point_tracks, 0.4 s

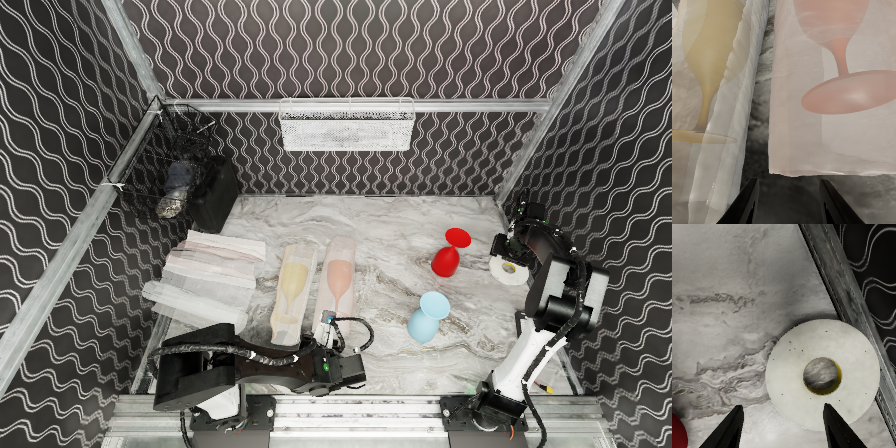R 528 99 991, 15 33 93, 91 33 -26, 59. L -53 307 849, -10 -17 98, 96 25 14, 42. Camera 908, 0 -63 -78
0: (518.2, 245.5, 0.879)
1: (490.5, 251.1, 1.001)
2: (516.6, 260.0, 0.981)
10: (318.5, 364.5, 0.732)
11: (327.4, 339.7, 0.854)
12: (305.4, 335.1, 0.845)

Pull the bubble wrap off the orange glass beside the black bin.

0: (513.6, 251.0, 0.910)
1: (487.2, 254.7, 1.033)
2: (512.8, 263.6, 1.012)
10: (319.3, 353.6, 0.753)
11: (328.5, 330.8, 0.875)
12: (306.9, 326.2, 0.867)
